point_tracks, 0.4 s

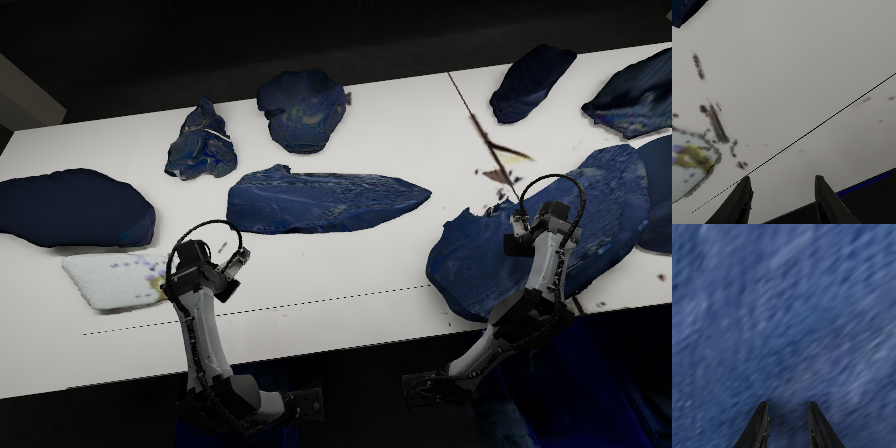R 574 87 861, 18 30 94, 98 5 -21, 29. L -323 177 790, -6 24 97, 80 59 -10, 46. Camera 967, -6 -45 -89
0: (530.4, 241.9, 0.748)
1: (503.4, 250.0, 0.866)
2: (520.0, 251.1, 0.856)
10: (212.5, 282.1, 0.673)
11: (236.7, 289.9, 0.786)
12: (219.8, 276.4, 0.793)

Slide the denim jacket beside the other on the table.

0: (529.3, 242.4, 0.752)
1: (507.2, 251.3, 0.866)
2: (513.9, 251.8, 0.862)
10: (212.5, 282.1, 0.673)
11: (236.9, 290.0, 0.786)
12: (219.7, 276.3, 0.793)
